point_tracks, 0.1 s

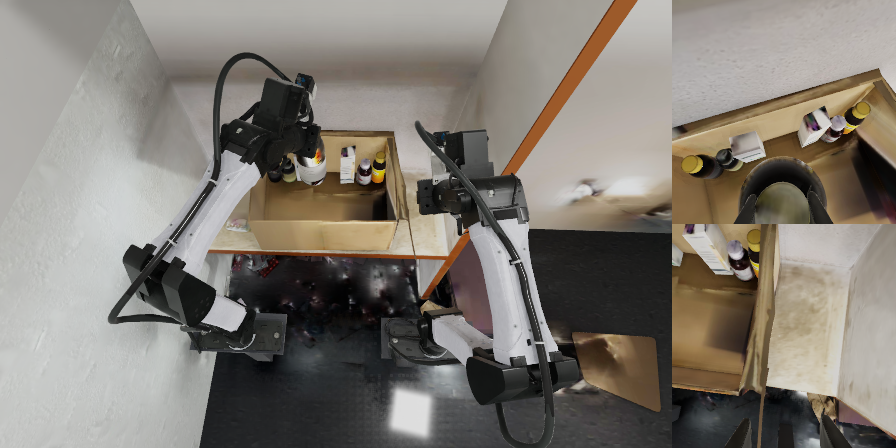R 195 -60 736, -7 -10 99, 99 -11 5, 36. L -62 -197 777, 27 -31 91, 94 30 -17, 25. Camera 1269, -1 -46 -89
0: (453.6, 196.1, 0.617)
1: (417.4, 196.1, 0.735)
2: (444.0, 193.2, 0.738)
10: (285.3, 138.3, 0.667)
11: (316.8, 135.8, 0.773)
12: (297.8, 130.6, 0.781)

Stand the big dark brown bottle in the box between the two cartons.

0: (453.7, 196.0, 0.617)
1: (417.7, 195.9, 0.735)
2: (443.8, 193.1, 0.738)
10: (299.8, 155.2, 0.719)
11: (323.2, 149.8, 0.826)
12: (315.2, 147.3, 0.830)
